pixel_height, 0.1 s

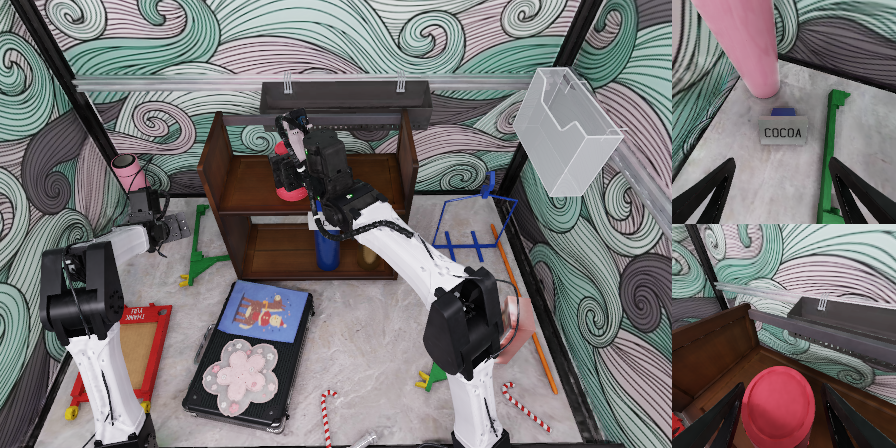R -100 509 631, -50 21 84, 86 2 50, 79. L -474 805 673, -26 72 64, 93 2 37, 96. Camera 880, -1 76 65, 100 1 0

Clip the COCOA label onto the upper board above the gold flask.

R290153370500500500501 L165229058501500500499
